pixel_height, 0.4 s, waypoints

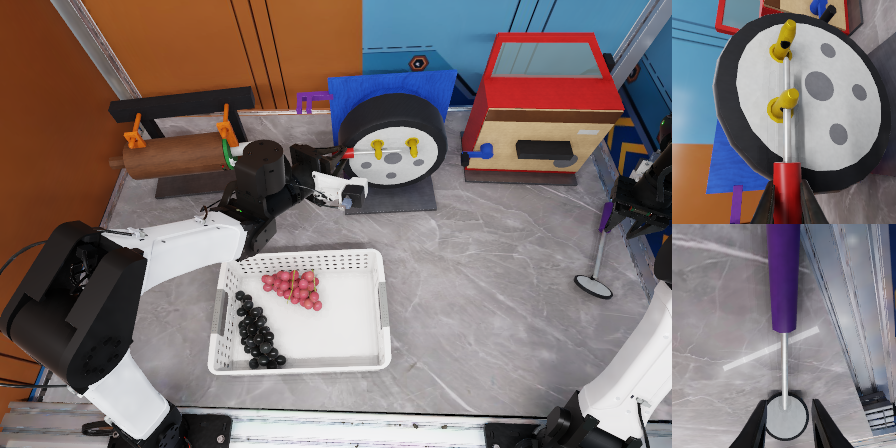R 488 646 347, -5 99 -16, 87 -3 -48, 34. L -23 541 461, 67 22 71, 0 95 -30, 18. Camera 720, -5 86 50, 100 6 0

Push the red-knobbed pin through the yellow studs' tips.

R620230074500500500499 L348156175498501501482
